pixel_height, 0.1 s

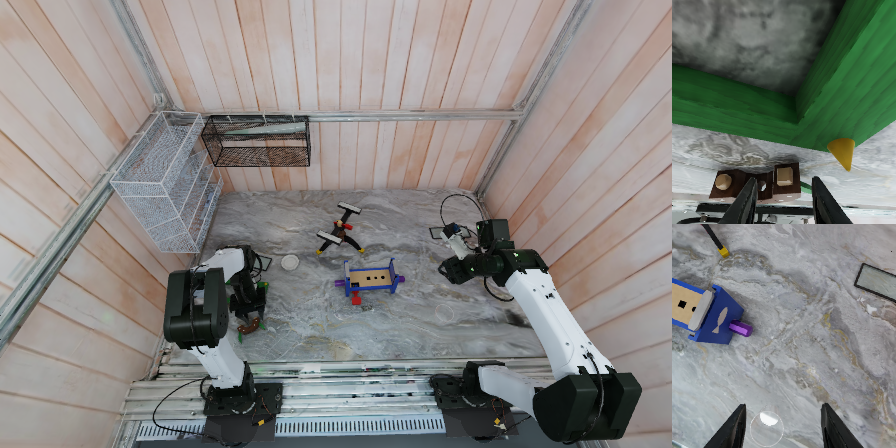R 317 697 409, -23 85 47, 90 0 44, 52. L -255 858 321, 9 94 -34, 96 1 27, 39. Camera 880, 0 78 63, 100 0 0

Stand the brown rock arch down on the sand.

R449266183500500500501 L255318023500500500497
